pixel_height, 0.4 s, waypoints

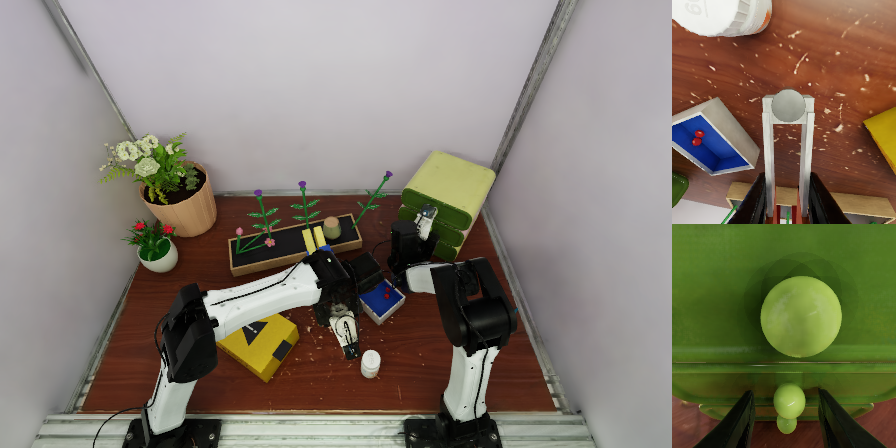R 244 760 603, 53 32 78, 83 -1 -56, 48. L -8 765 350, 3 98 17, -95 8 -29, 30. Camera 877, -1 77 64, 100 2 0

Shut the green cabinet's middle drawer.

R426230117500500500499 L332322101493502510470
